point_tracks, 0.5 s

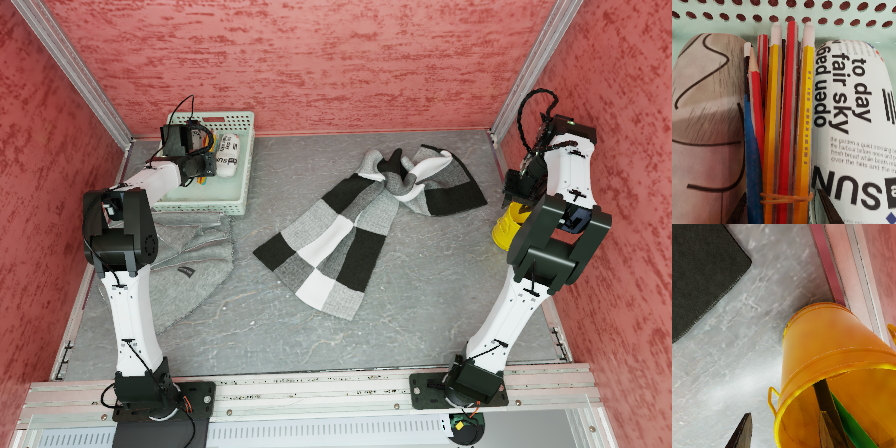R 426 -41 891, 0 48 88, 93 32 -18, 39. L -372 -175 1056, -1 -22 97, 100 -2 1, 36. Camera 868, 0 -51 -86
0: (536.4, 177.3, 0.785)
1: (500.4, 203.0, 0.896)
2: (525.3, 210.7, 0.885)
10: (190.3, 165.5, 0.939)
11: (215.7, 162.5, 1.056)
12: (196.0, 162.8, 1.056)

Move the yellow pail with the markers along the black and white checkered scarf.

0: (531.3, 181.3, 0.805)
1: (496.5, 207.7, 0.913)
2: (520.6, 215.0, 0.903)
10: (190.3, 165.5, 0.939)
11: (214.7, 162.5, 1.056)
12: (197.0, 162.8, 1.056)
